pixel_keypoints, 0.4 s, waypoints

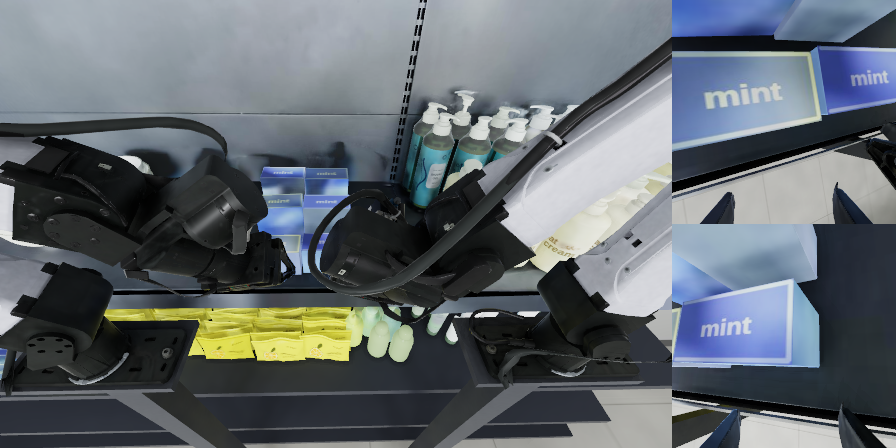R 22 82 450, -35 14 93, 91 28 30, 57. L -98 75 426, 40 31 86, 91 -19 -35, 56. Camera 404, 1 -75 -66

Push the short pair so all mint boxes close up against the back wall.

R535582511480562508518580508 L380560550452565560415577542
